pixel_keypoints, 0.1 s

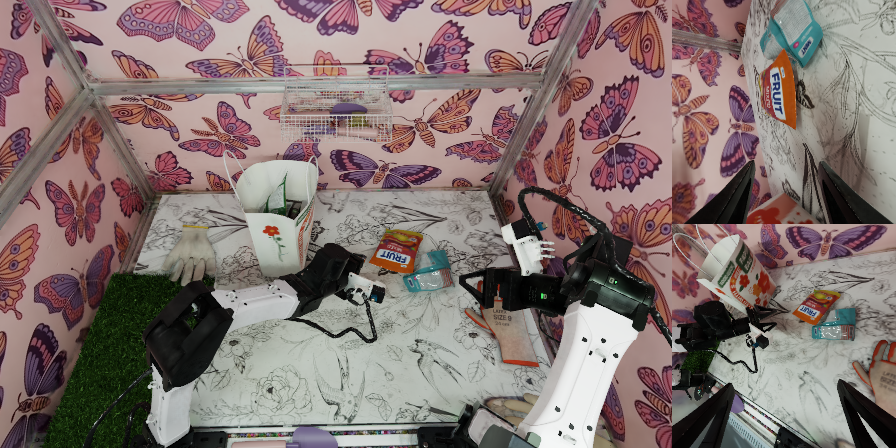R 270 101 667, -53 -7 85, 85 1 53, 94. L 58 113 933, 56 -14 82, -24 91 33, 59. Camera 898, 0 -63 -78

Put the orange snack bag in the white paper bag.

R711604500625585500664579500 L503582516526582512536541500
